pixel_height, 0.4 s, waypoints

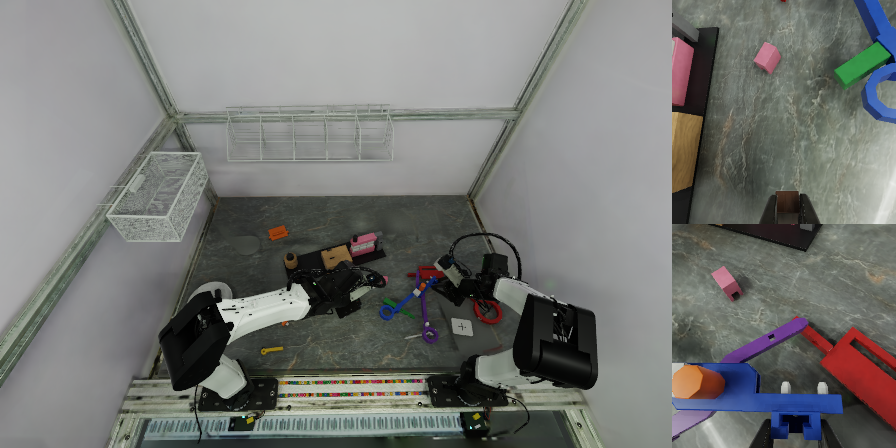R 338 808 411, -56 70 44, 68 8 73, 26. L 59 760 351, 43 80 41, 41 23 -88, 13. Camera 871, 1 77 64, 100 -1 0

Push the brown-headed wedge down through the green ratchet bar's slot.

R439282069506502496488 L376290153515477458487
